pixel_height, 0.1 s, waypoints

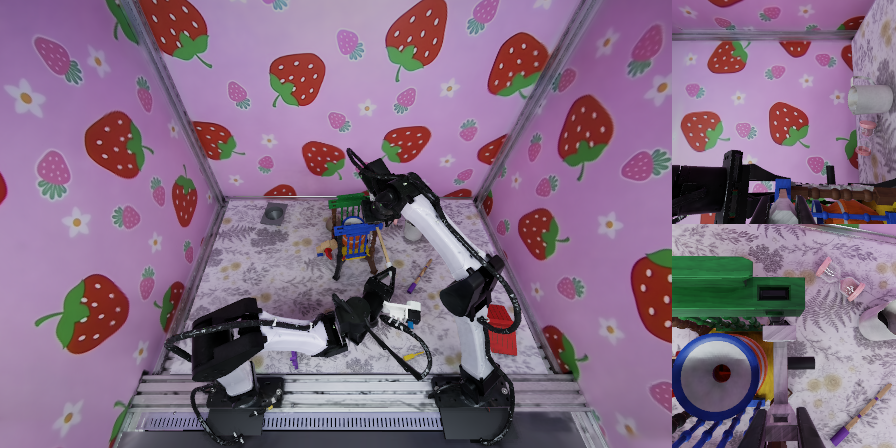R 114 620 549, -7 86 50, 99 -2 17, 18. L 141 635 361, 58 -4 82, 0 100 5, 15. Camera 882, -1 77 64, 100 1 0

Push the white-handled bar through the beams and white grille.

R374216261498500502482 L391273247500500500485
